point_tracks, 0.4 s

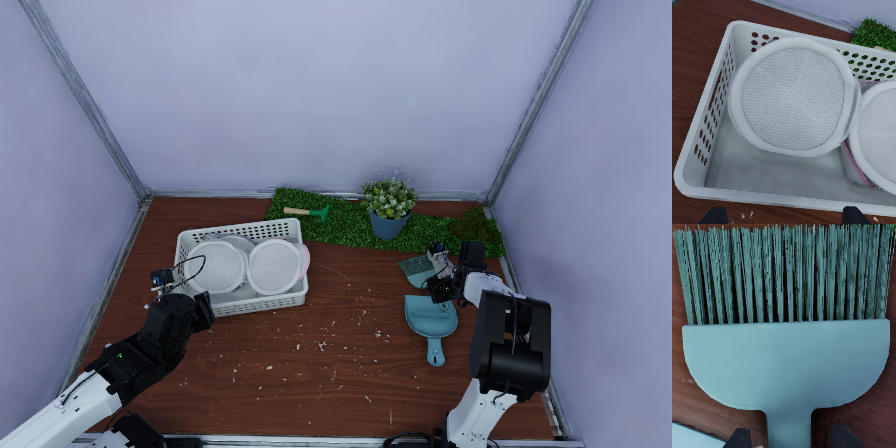R 273 171 1000, -14 19 97, 96 -22 19, 44. L -315 167 811, -9 -33 94, 96 -28 0, 59. Camera 907, 0 -63 -77
0: (457.4, 285.8, 0.884)
1: (426.1, 290.1, 0.994)
2: (447.5, 284.2, 1.006)
10: (175.5, 332.9, 0.699)
11: (210.0, 294.7, 0.811)
12: (175.3, 305.0, 0.811)

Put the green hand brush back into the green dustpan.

0: (456.2, 286.6, 0.891)
1: (425.3, 290.9, 1.001)
2: (446.7, 285.0, 1.013)
10: (175.5, 332.9, 0.699)
11: (209.9, 294.8, 0.811)
12: (175.5, 305.0, 0.811)
